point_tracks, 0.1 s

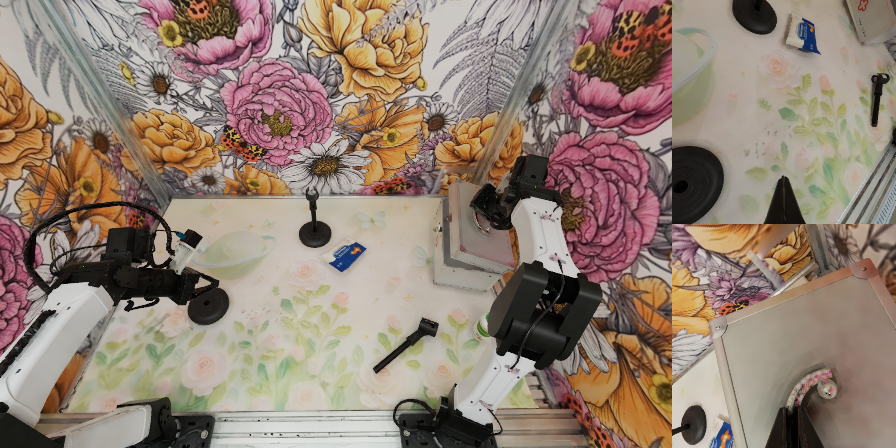R 387 -47 793, -2 -3 100, 78 62 3, 11. L -287 139 677, 61 17 77, 76 14 -64, 0. Camera 797, 0 -65 -76
0: (504.7, 205.1, 0.673)
1: (474.0, 203.1, 0.792)
2: (482.7, 210.1, 0.793)
10: (156.0, 282.8, 0.584)
11: (214.5, 285.0, 0.670)
12: (210.3, 282.6, 0.683)

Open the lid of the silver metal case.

0: (503.3, 207.2, 0.691)
1: (472.9, 209.2, 0.810)
2: (478.2, 213.9, 0.811)
10: (156.0, 282.8, 0.584)
11: (214.4, 285.0, 0.670)
12: (210.2, 282.6, 0.683)
